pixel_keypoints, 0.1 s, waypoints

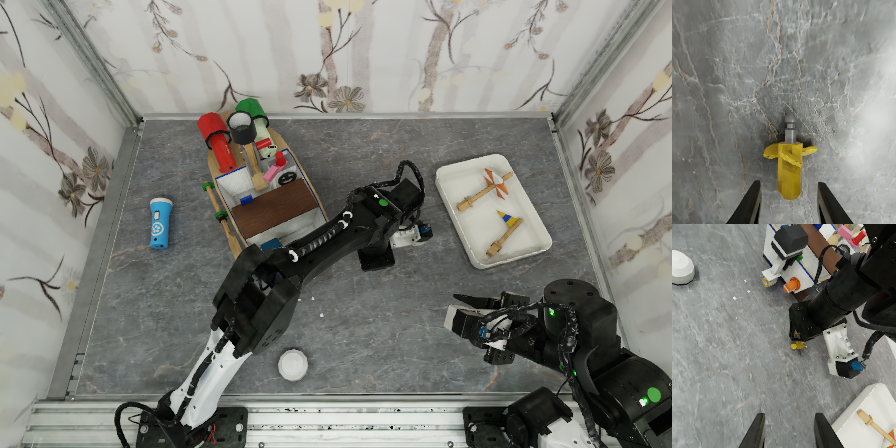R 198 136 645, -62 -17 76, 24 -97 -2, 32. L 79 66 885, 7 37 93, 17 91 -38, 40. Camera 858, 0 -45 -89

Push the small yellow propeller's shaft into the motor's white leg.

R697669500619652501627601502 L539519509541568507534526510
